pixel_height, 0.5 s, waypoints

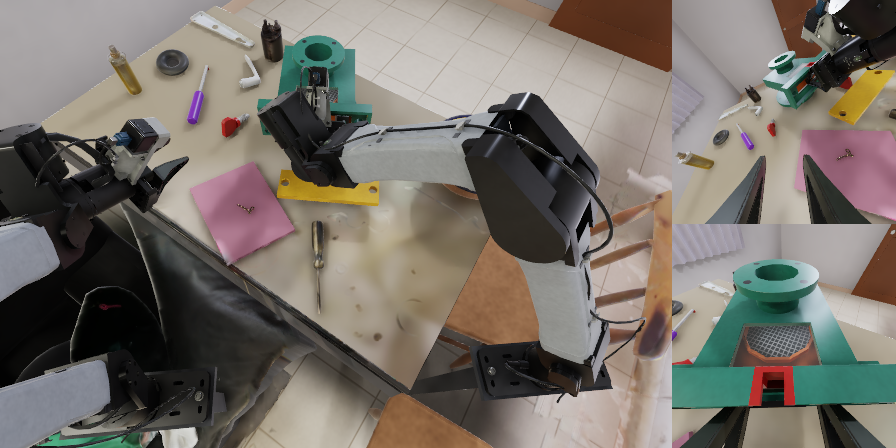R -13 505 485, 5 46 89, 100 -1 -5, 65. L -240 444 354, 54 31 79, 68 40 -62, 39. Camera 605, 4 89 46, 100 -4 0

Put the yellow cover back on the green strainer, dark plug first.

R317121101500497500501 L173153161500500500501
